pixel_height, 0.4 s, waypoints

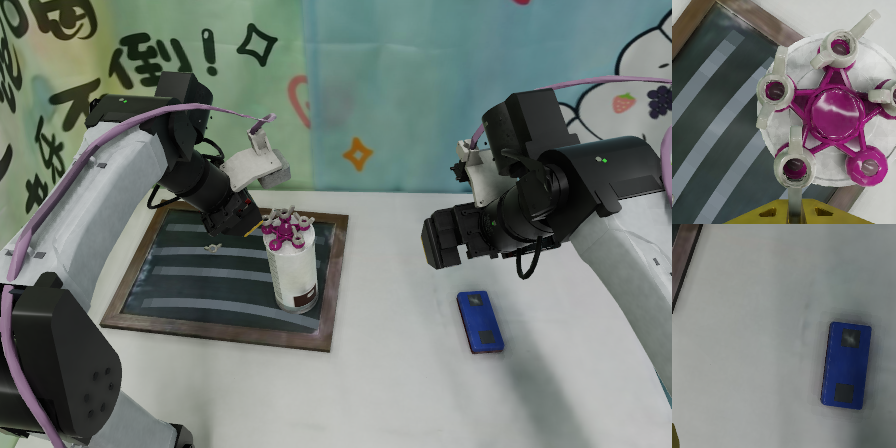R 172 465 370, -10 89 45, 97 0 23, 90. L -126 505 445, 41 88 25, 49 1 -87, 4. Camera 726, -1 76 65, 100 1 0

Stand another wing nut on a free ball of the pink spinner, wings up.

R474241261500500500499 L253222213498500500496
